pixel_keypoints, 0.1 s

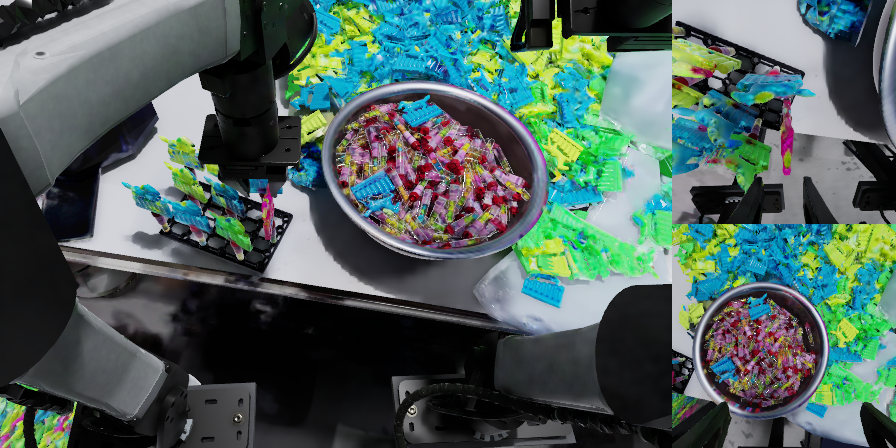R 220 -174 423, -5 2 100, 100 -2 5, 93. L -90 -43 532, -4 52 85, 100 2 4, 30. Camera 585, 3 -51 -86

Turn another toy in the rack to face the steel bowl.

R830127500 L416337501451445502405443503
